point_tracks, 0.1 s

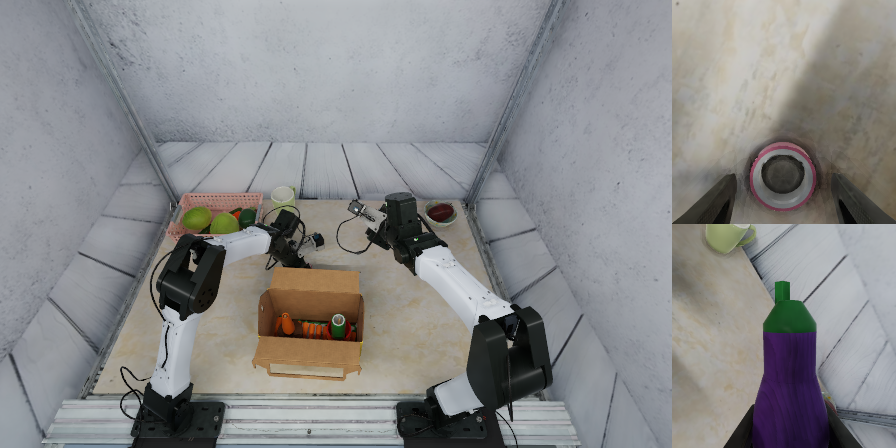R 111 -14 851, -21 -28 94, 52 -84 -13, 41. L -106 139 1015, 37 46 81, 46 66 -59, 69. Camera 875, 1 -66 -75
0: (394.2, 232.1, 0.739)
1: (371.1, 228.3, 0.855)
2: (383.2, 209.1, 0.847)
10: (284.6, 252.9, 0.918)
11: (308.9, 277.8, 0.989)
12: (297.8, 257.2, 1.041)

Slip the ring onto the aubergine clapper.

0: (394.2, 232.1, 0.739)
1: (371.7, 227.4, 0.855)
2: (382.7, 210.0, 0.848)
10: (285.7, 254.1, 0.925)
11: (309.5, 278.2, 0.997)
12: (298.7, 258.7, 1.047)
